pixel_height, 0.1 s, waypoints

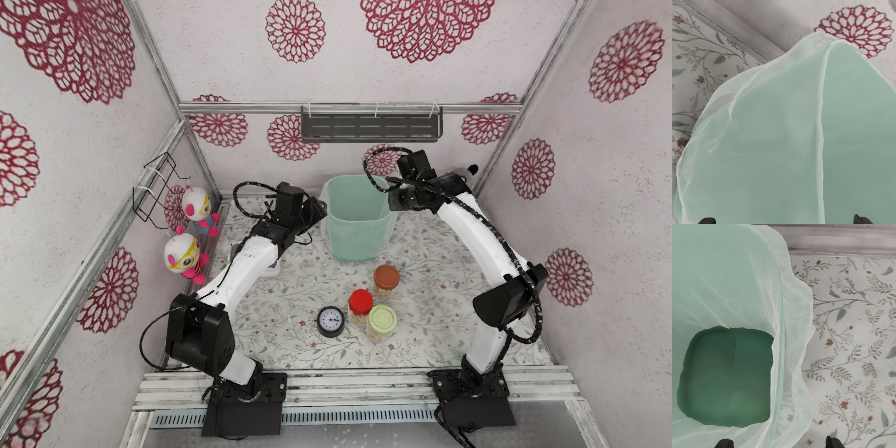R 188 596 578, -11 77 63, 99 6 10, 40. L -56 629 563, 37 51 78, 71 -70 12, 59. Camera 901, 0 78 63, 100 -1 0

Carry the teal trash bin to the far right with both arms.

R397201303499500500499 L318209279501501500501
